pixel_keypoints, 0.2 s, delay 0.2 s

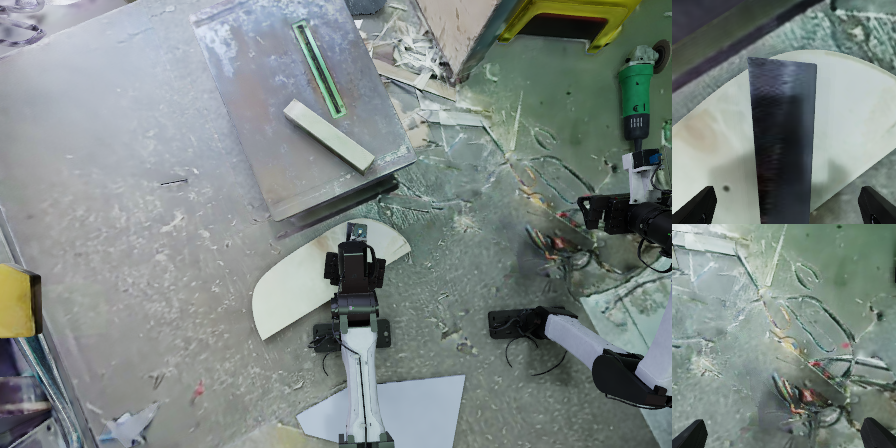R 530 -47 785, -3 -36 93, 100 -8 0, 95. L 45 86 972, 5 -29 95, 99 13 -1, 89. Camera 1072, 0 -10 -100

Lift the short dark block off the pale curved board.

L517571563538545555498538555
